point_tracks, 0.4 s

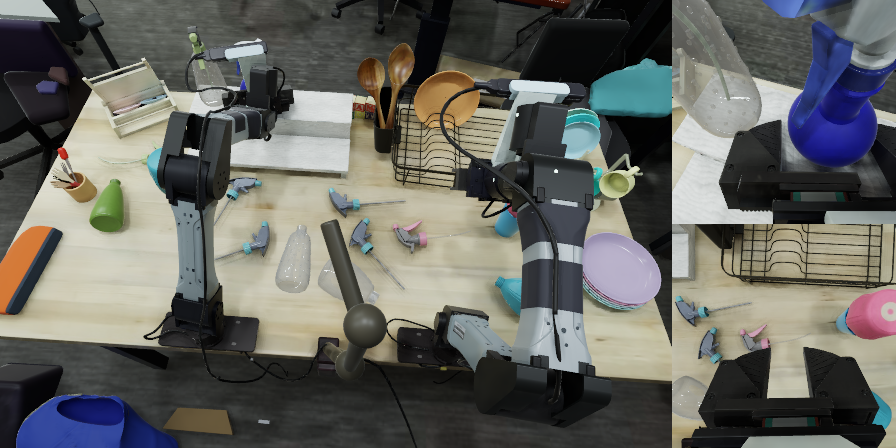R 266 -79 724, 2 -11 99, 100 5 -1, 39. L -214 -350 1038, -26 -51 82, 96 -20 18, 92. Camera 849, 1 -49 -87
0: (505.0, 181.6, 0.605)
1: (462.6, 181.0, 0.724)
2: (494.1, 182.6, 0.724)
10: (260.8, 105.4, 0.940)
11: (277.0, 90.7, 1.048)
12: (235.3, 96.6, 1.028)

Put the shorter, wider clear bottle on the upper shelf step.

0: (505.1, 181.4, 0.605)
1: (462.5, 180.7, 0.724)
2: (494.4, 182.4, 0.724)
10: (263.2, 114.8, 0.860)
11: (282.7, 104.6, 0.975)
12: (236.5, 103.0, 0.949)
